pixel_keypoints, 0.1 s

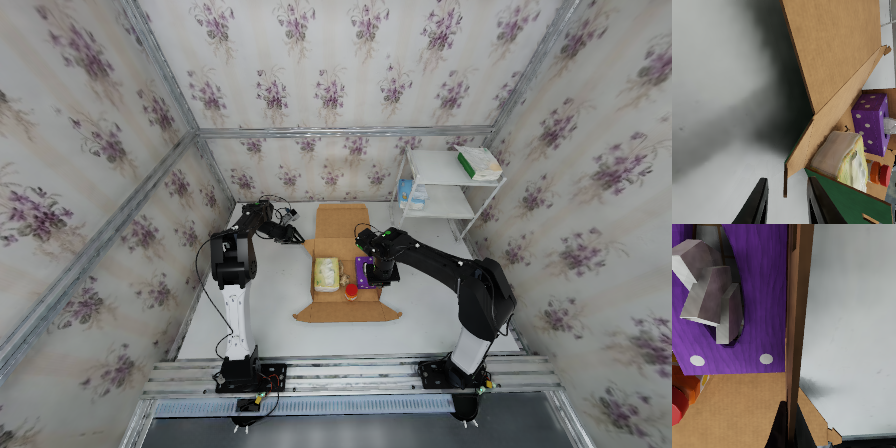R 155 215 745, 6 68 73, 100 -6 -4, 3. L -152 72 890, 74 41 54, 64 -17 -75, 28. Camera 788, 1 -64 -77

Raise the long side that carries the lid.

R547563500541591500545590500 L440510501468525497461527507
